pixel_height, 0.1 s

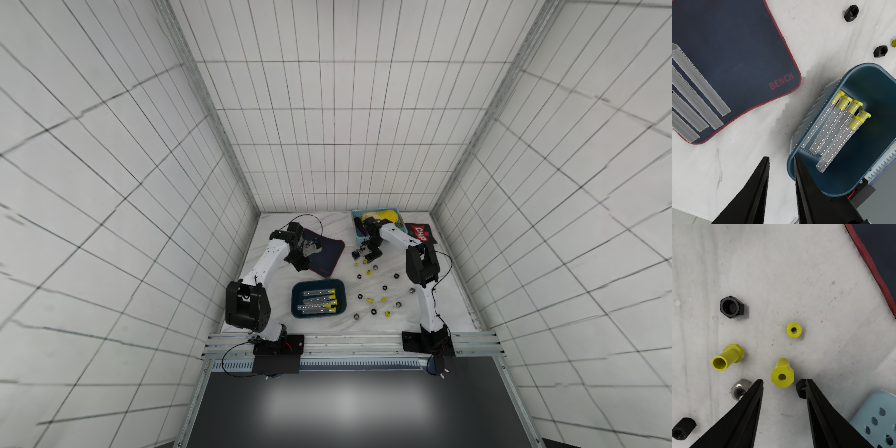R 157 883 508, -23 97 -12, -47 0 88, 44. L -141 777 409, 24 97 7, 60 -9 -80, 24. Camera 923, 0 76 64, 100 0 0

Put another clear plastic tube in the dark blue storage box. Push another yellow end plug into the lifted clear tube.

R366260028498498499499 L305256141507480502499
